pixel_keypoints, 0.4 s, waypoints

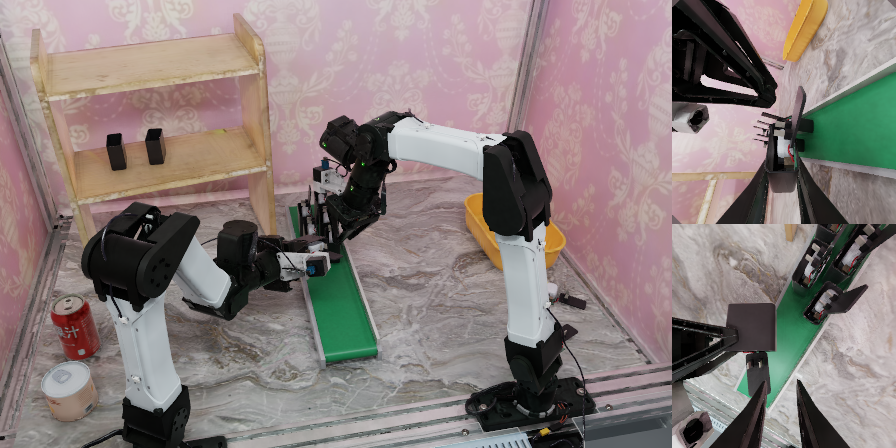R 15 22 1159, -27 71 64, 76 -26 60, 32. L -64 51 1170, 61 -26 75, 14 97 22, 28. Camera 852, 0 -81 -58

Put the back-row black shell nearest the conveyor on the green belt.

R566451498537527501553514500 L433572490474556496466526502
